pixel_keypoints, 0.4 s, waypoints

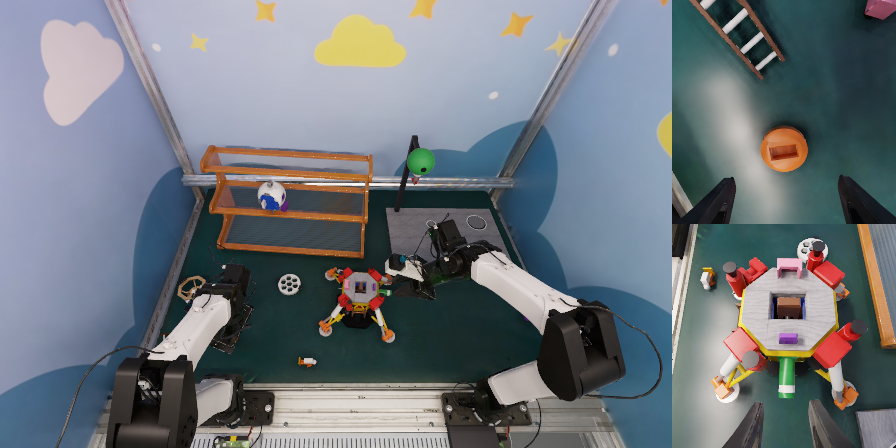R 161 166 822, -69 43 59, 6 -77 63, 32. L -280 288 833, -25 56 79, 30 -73 61, 75. Camera 882, 2 -64 -77

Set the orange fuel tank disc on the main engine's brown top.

R601571500561609497560579503 L395641517406635518386689515
